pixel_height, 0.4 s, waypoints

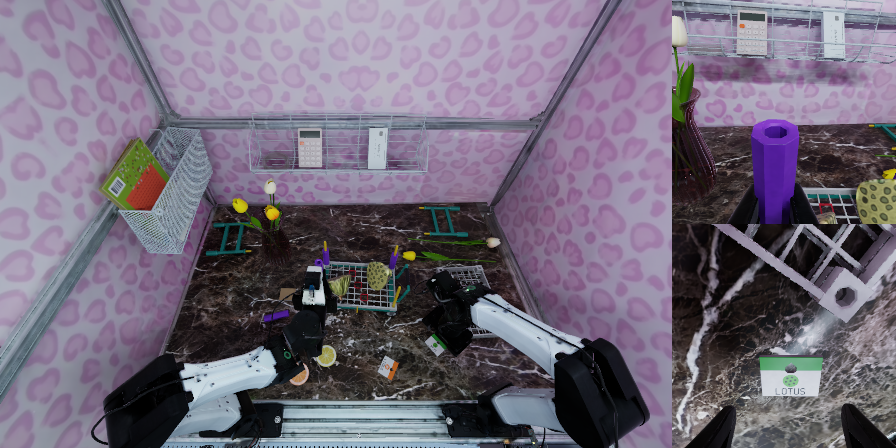R 282 834 269, -1 100 0, 59 0 -80, 67. L -50 651 370, 8 2 100, 100 0 -8, 19. Camera 886, -1 77 63, 100 1 0

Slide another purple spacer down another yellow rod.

R441338052501500500501 L319275230502500499481
